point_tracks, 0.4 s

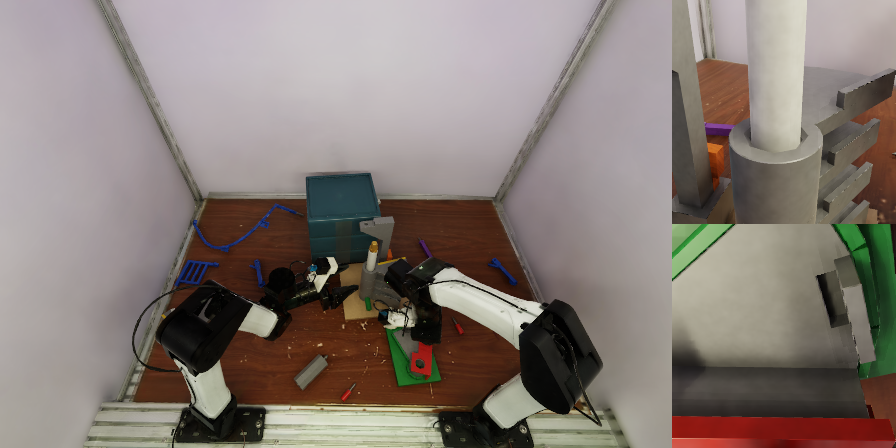R 234 279 803, 24 66 71, 22 -75 63, 37. L 33 141 827, 93 -26 25, 36 71 -61, 63. Camera 874, 0 -64 -77
0: (425.6, 311.4, 0.719)
1: (427.1, 344.3, 0.786)
2: (428.1, 322.9, 0.821)
10: (305.1, 292.2, 0.797)
11: (355.1, 291.0, 0.802)
12: (342.8, 265.3, 0.853)

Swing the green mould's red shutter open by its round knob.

0: (425.6, 311.4, 0.719)
1: (427.2, 342.2, 0.789)
2: (428.0, 324.9, 0.818)
10: (305.1, 292.2, 0.797)
11: (355.2, 291.1, 0.802)
12: (342.7, 265.1, 0.853)
